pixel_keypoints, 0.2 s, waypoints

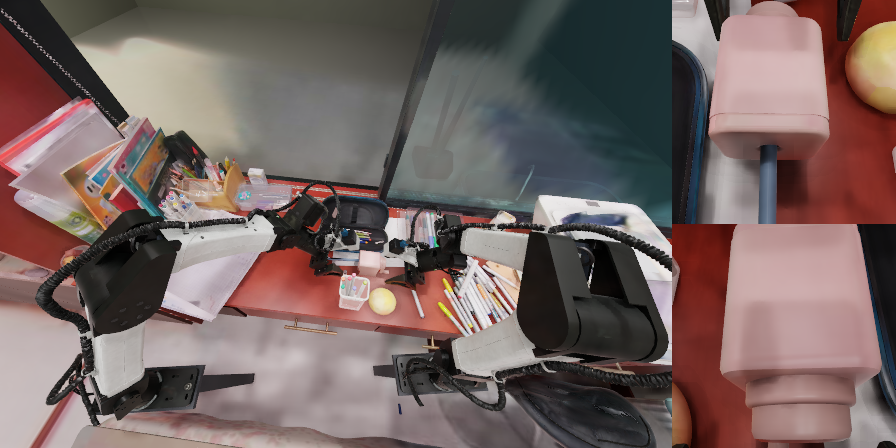R 153 127 637, -76 29 58, 13 -81 58, 77. L 21 102 625, 73 47 49, -12 80 -59, 81. Camera 637, 4 -55 -83

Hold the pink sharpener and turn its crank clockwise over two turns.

R604552503561590490559539495 L483525500516578494518525499
